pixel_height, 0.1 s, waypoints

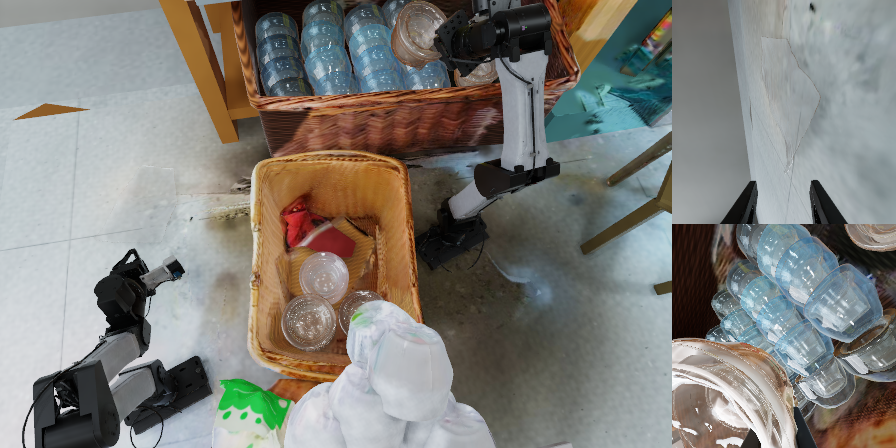R 206 662 654, -33 76 56, 60 63 -50, 18. L -491 994 319, -27 42 87, 12 91 -40, 39. Camera 1079, 0 92 38, 100 0 0

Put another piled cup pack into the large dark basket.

R456043401496531492482 L136257089502501500501
